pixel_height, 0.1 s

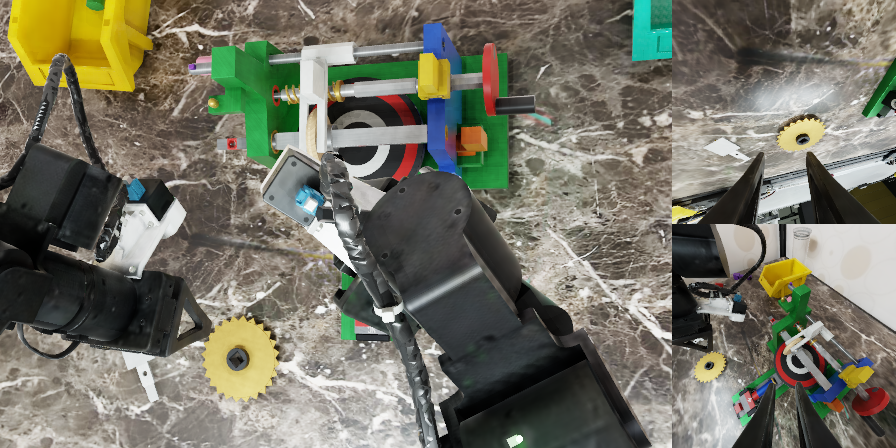R -157 516 54, -66 58 48, 58 0 81, 22. L -362 630 -40, 18 96 -22, 98 -20 -6, 43. Camera 692, -31 95 8, 95 32 0

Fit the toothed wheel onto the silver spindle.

R353204177500499500501 L164347066497522515501
